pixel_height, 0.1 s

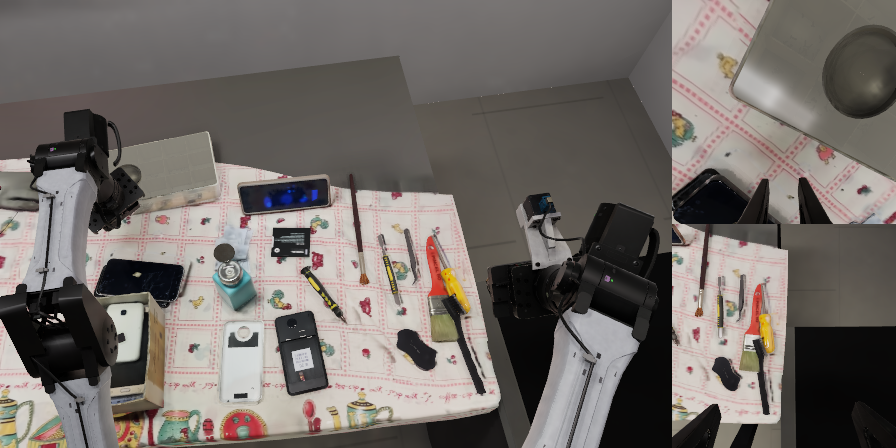R 261 734 308, -8 88 47, 99 0 16, 94. L -379 887 496, -8 98 20, 72 -8 69, 22. Camera 958, 0 88 47, 100 0 0

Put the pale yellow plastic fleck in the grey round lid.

R525280224500500500501 L122236084487475488499
